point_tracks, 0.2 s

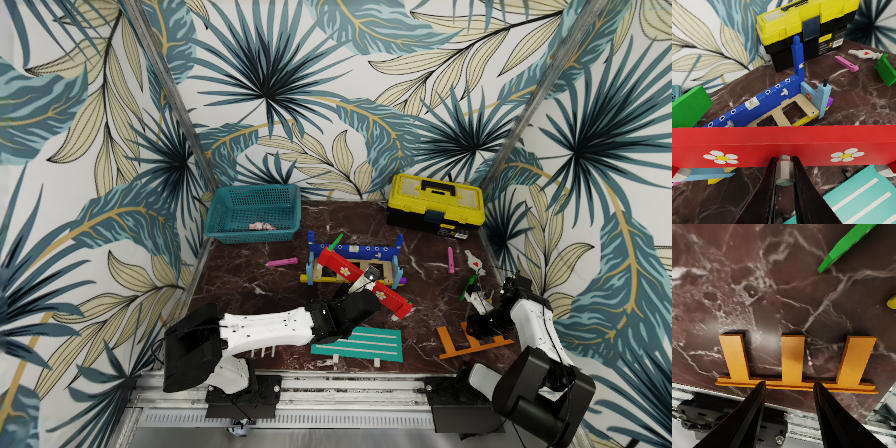R 429 322 817, -7 56 82, 98 -13 17, 52. L 72 182 780, 33 -28 90, 83 54 -13, 17. Camera 893, 2 -63 -78
0: (499.4, 319.1, 0.718)
1: (466.4, 332.2, 0.810)
2: (487.4, 327.5, 0.823)
10: (349.0, 310.1, 0.672)
11: (366.1, 290.1, 0.777)
12: (355.5, 282.9, 0.782)

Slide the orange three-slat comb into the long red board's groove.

0: (499.9, 321.0, 0.716)
1: (468.2, 335.2, 0.808)
2: (489.7, 330.2, 0.819)
10: (348.9, 310.2, 0.672)
11: (363.7, 288.5, 0.779)
12: (357.9, 284.5, 0.781)
